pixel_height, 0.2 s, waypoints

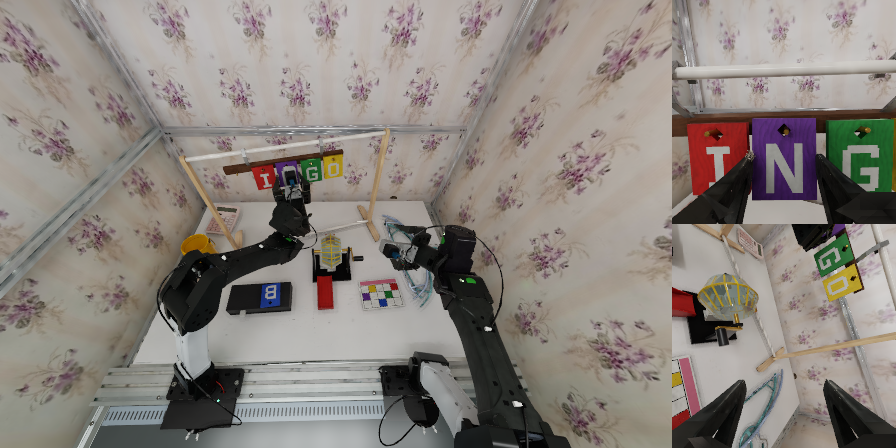R 173 516 375, -55 37 75, 23 -80 55, 79. L -146 433 554, -27 -29 92, 96 2 29, 63. Camera 791, 1 77 64, 100 -1 0

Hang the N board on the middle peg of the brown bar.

R394239275500500500501 L289177358500500500489
